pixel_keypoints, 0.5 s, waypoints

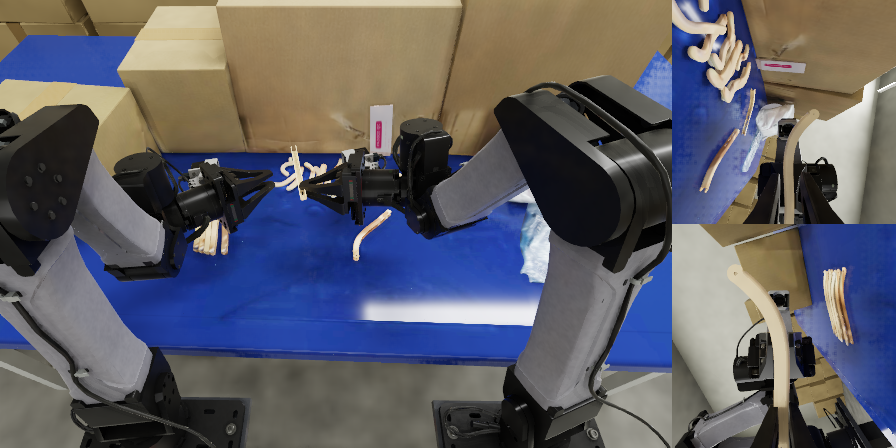R -44 -57 587, -98 -2 17, 9 79 60, 8. L -117 -72 612, 80 -40 44, -6 -79 -61, 17. Camera 562, -1 -60 -80

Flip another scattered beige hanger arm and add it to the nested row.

R546436500470426494471442487 L362471493431412479435444489
